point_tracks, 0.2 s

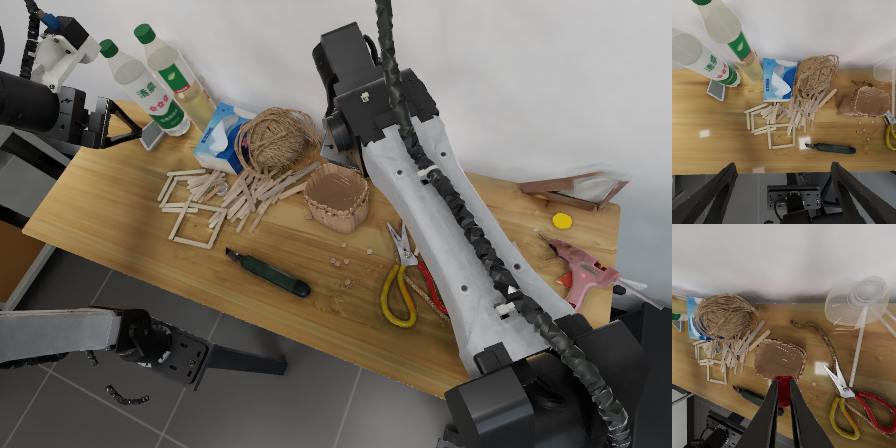R 32 -108 558, -3 -6 100, 96 28 5, 14. L -328 -142 526, 32 -2 95, 92 25 -31, 93. Camera 651, -17 -41 -90
0: (366.2, 139.6, 0.438)
1: (346.6, 149.9, 0.557)
2: (367.7, 156.4, 0.559)
10: (12.4, 101.1, 0.413)
11: (138.4, 132.7, 0.509)
12: (81.3, 119.5, 0.544)

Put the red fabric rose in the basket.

0: (328.7, 139.6, 0.477)
1: (319.7, 155.0, 0.597)
2: (336.5, 162.4, 0.597)
